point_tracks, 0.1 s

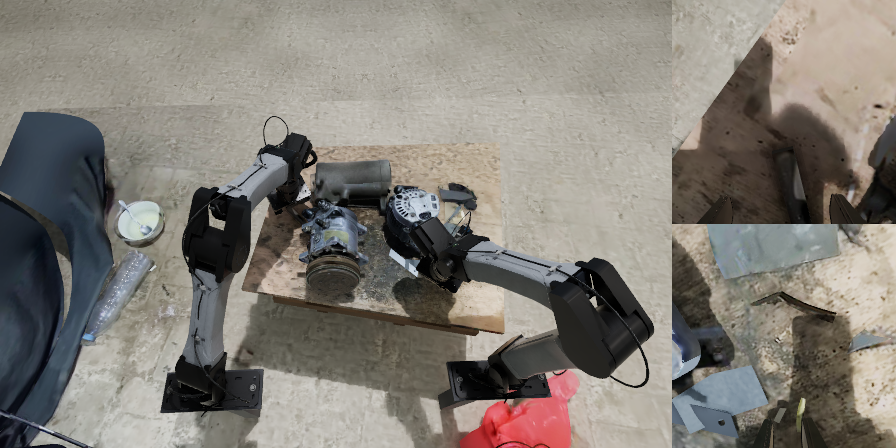R 249 120 934, 13 21 97, 83 52 -22, 17. L -128 -53 1032, -8 32 94, 88 -42 22, 54. Camera 901, 0 -51 -86
0: (444.6, 268.0, 0.817)
1: (430.4, 268.5, 0.938)
2: (443.9, 276.8, 0.929)
10: (287.2, 186.5, 0.919)
11: (301.1, 199.2, 1.041)
12: (276.5, 210.4, 1.024)

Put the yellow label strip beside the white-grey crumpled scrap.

0: (445.6, 267.5, 0.824)
1: (433.1, 268.8, 0.945)
2: (445.7, 277.5, 0.935)
10: (287.2, 186.5, 0.919)
11: (301.1, 199.1, 1.040)
12: (276.4, 210.4, 1.024)
